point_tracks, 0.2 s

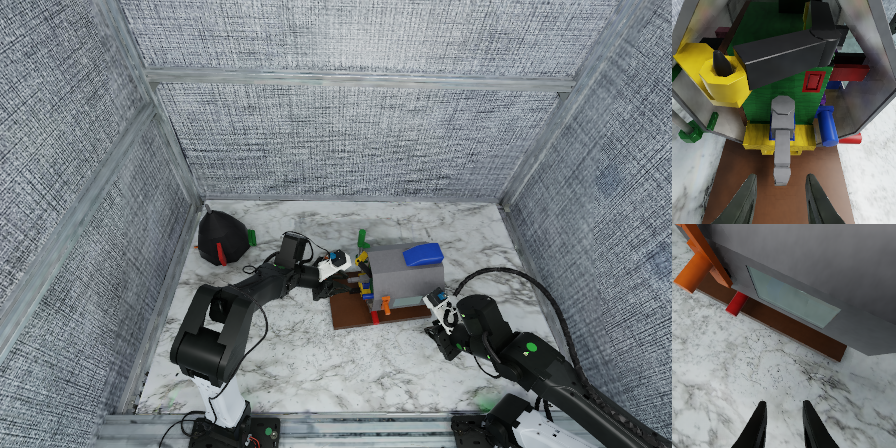R 236 253 789, -39 9 92, 81 -44 39, 26. L 25 159 883, 87 21 45, 15 75 -64, 36. Camera 900, 3 -63 -78
0: (470.8, 339.6, 0.679)
1: (426.1, 333.4, 0.780)
2: (439.3, 322.8, 0.798)
10: (305.0, 276.5, 0.829)
11: (347.0, 291.5, 0.865)
12: (343.6, 273.8, 0.900)

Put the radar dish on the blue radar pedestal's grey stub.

0: (470.8, 339.5, 0.679)
1: (426.1, 333.5, 0.780)
2: (439.3, 322.8, 0.798)
10: (300.0, 275.0, 0.814)
11: (343.3, 290.5, 0.847)
12: (340.3, 272.0, 0.883)
